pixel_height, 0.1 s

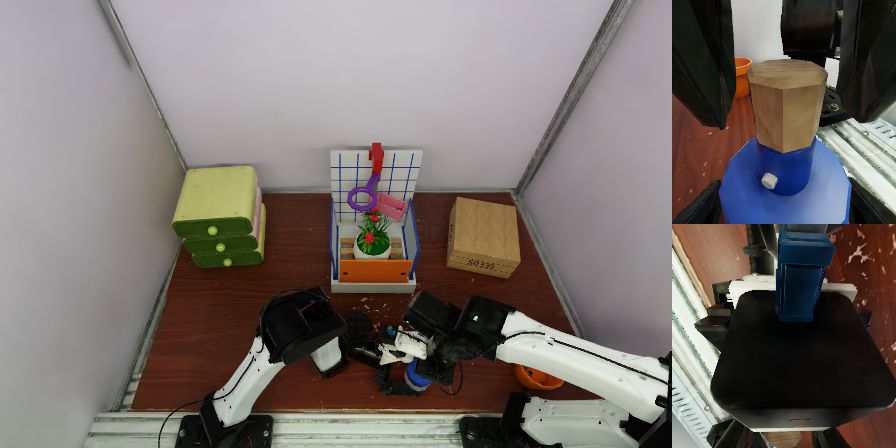R 181 759 233, -12 99 5, 35 -1 94, 39. L 180 838 235, 92 14 -36, -36 0 -93, 83. Camera 883, -1 78 63, 100 1 0

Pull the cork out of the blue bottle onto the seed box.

R426364124500500500497 L418373045500500500497
